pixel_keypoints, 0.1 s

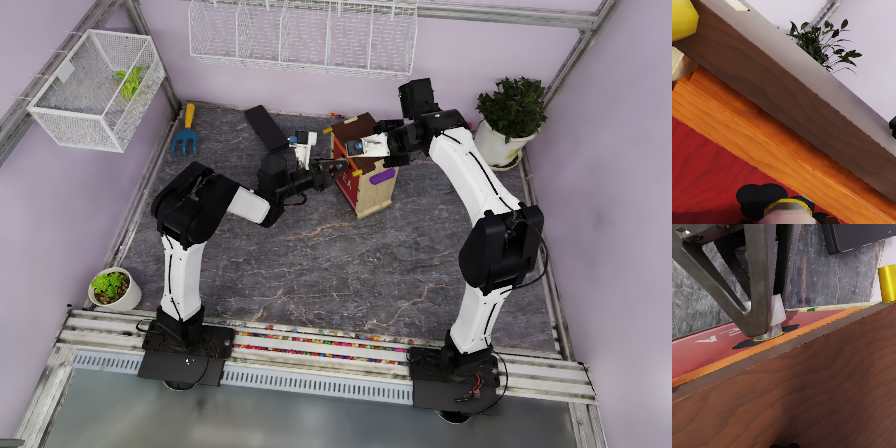R 86 -176 871, -49 1 87, -15 -99 -8, 0. L 10 -153 933, 88 -40 25, 38 30 -87, 28. Camera 888, 2 -50 -87

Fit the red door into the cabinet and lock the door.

R568375500536397500535384500 L462437501506414516502410487
